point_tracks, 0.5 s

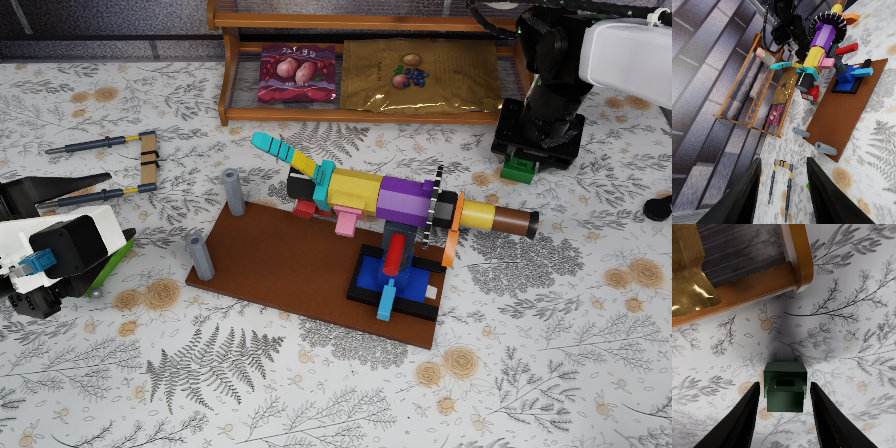R 263 -90 758, 7 36 93, 95 27 -17, 53. L -195 -11 455, 61 -41 68, 30 91 28, 49. Camera 590, 1 -59 -81
0: (548.0, 112.4, 0.647)
1: (496.6, 153.5, 0.765)
2: (548.8, 166.3, 0.752)
10: (-50.5, 278.1, 0.373)
11: (122.1, 247.4, 0.464)
12: (87.6, 171.9, 0.445)

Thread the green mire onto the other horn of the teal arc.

0: (550.2, 107.6, 0.640)
1: (499.8, 150.2, 0.758)
2: (548.8, 162.2, 0.746)
10: (-50.2, 278.2, 0.373)
11: (122.4, 247.7, 0.464)
12: (87.9, 171.9, 0.445)
